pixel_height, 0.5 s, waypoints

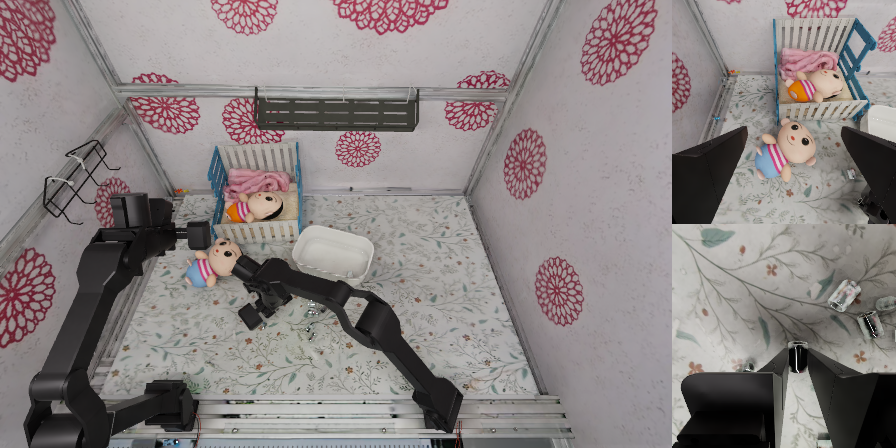R -182 854 391, -15 98 16, 73 0 68, 13. L -372 594 471, 1 63 77, 100 -1 0, 86. Camera 881, 0 77 63, 100 0 0

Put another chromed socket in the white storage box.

R321261115488556499487 L182229288500500500500
